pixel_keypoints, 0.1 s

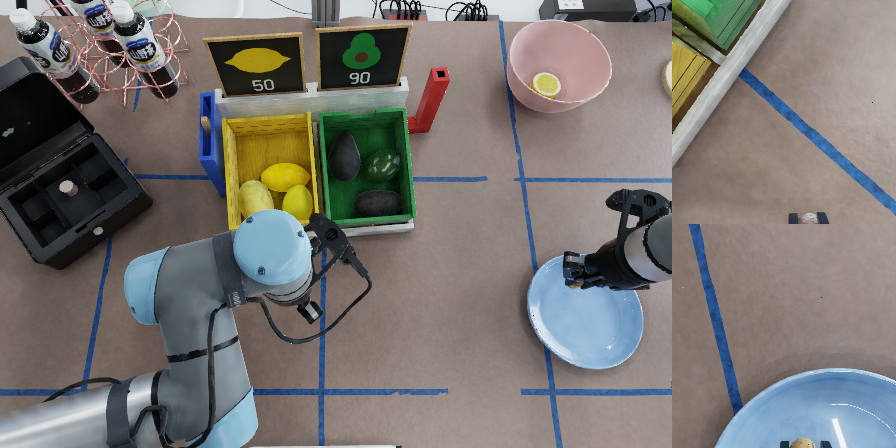R 422 98 751, -2 33 94, 96 26 -7, 24. L -71 120 738, -1 32 95, 65 72 -24, 16. Camera 786, 2 -33 -95

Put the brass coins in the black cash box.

R745553440699578449711583451 L392542453411577463404564458
